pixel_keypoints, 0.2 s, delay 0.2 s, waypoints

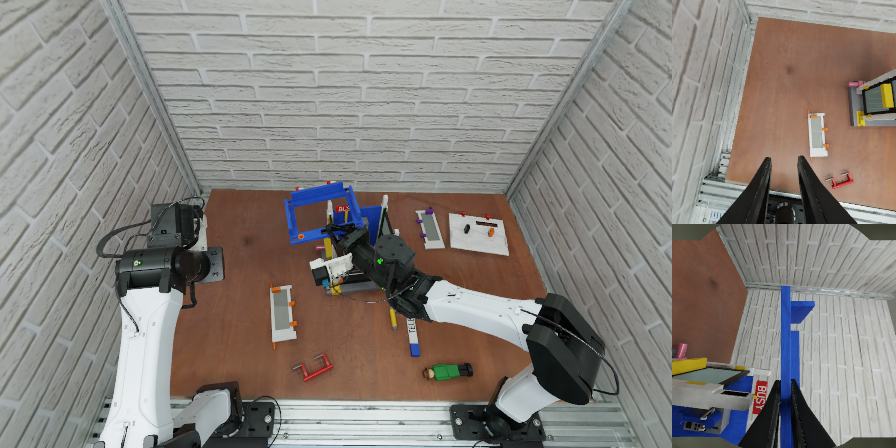R -9 15 764, -67 -54 51, -9 -63 -77, 8. L -273 89 707, -9 12 99, 99 -10 10, 26. Camera 897, 1 -62 -78

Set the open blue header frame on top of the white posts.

R551551496512508489512500496 L352563491384558493362561494
